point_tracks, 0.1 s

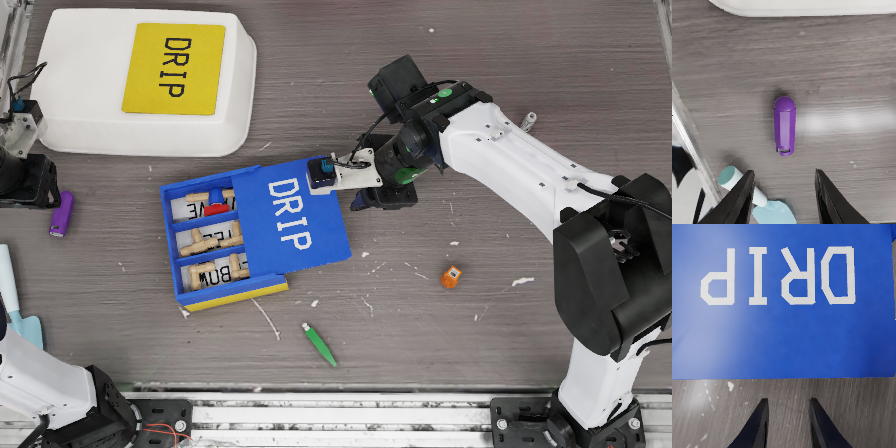R 29 -41 832, -49 36 79, -23 -93 29, 30. L -424 -34 830, 2 33 95, 100 5 -4, 48. Camera 851, -2 -33 -94
0: (405.5, 156.3, 0.737)
1: (360.6, 211.1, 0.825)
2: (352.3, 178.8, 0.840)
10: (-12.2, 163.9, 0.717)
11: (60.4, 201.0, 0.829)
12: (13.2, 198.6, 0.832)

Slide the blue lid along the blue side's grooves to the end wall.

0: (405.3, 162.0, 0.744)
1: (362.2, 217.2, 0.832)
2: (353.6, 185.2, 0.847)
